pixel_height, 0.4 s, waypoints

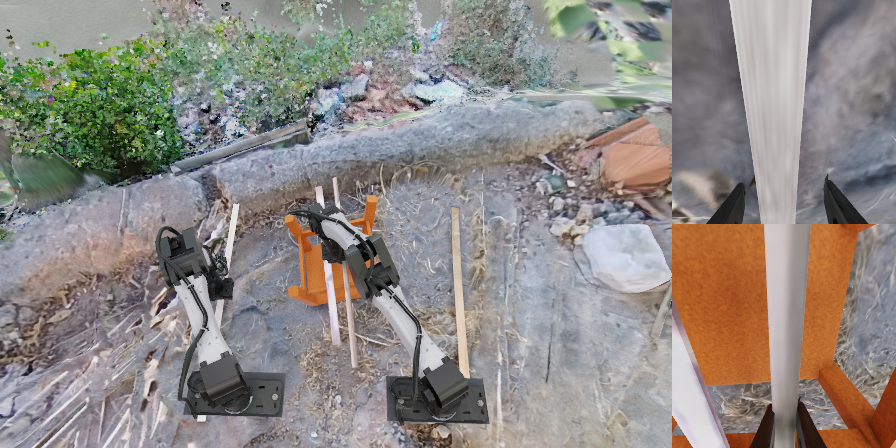R 0 1174 566, 24 97 -2, 97 -24 10, 13. L -417 1292 488, 2 100 -5, 100 -2 1, 52. Camera 1330, -2 86 52, 100 2 0

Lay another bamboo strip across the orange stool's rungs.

R343259154502502503487 L222296035502500501501
